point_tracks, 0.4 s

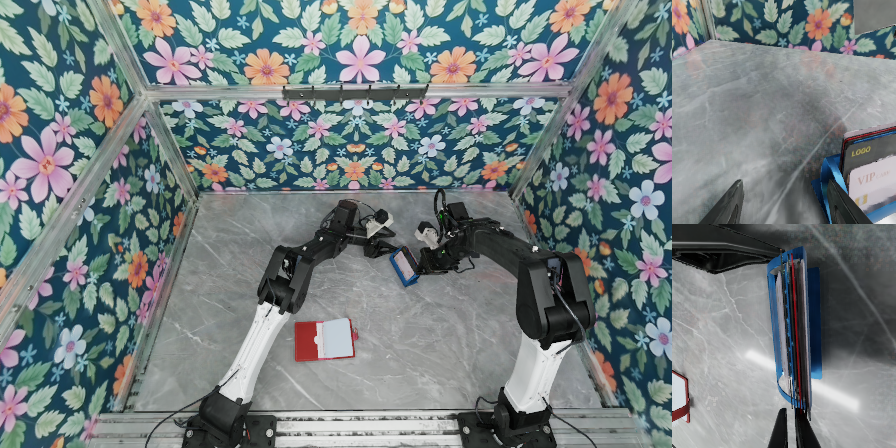R 237 132 960, -43 49 76, 88 4 48, 8. L 176 55 1066, 97 15 20, 3 73 -69, 60. Camera 907, -1 -62 -78
0: (449.9, 253.1, 0.869)
1: (416.8, 271.3, 0.953)
2: (424.3, 271.0, 0.967)
10: (355.6, 236.1, 1.042)
11: (394.3, 251.8, 1.038)
12: (390.7, 232.2, 1.093)

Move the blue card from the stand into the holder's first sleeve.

0: (449.8, 252.8, 0.870)
1: (416.7, 270.7, 0.954)
2: (424.0, 270.4, 0.967)
10: (356.0, 236.5, 1.041)
11: (394.4, 250.7, 1.041)
12: (391.5, 233.8, 1.088)
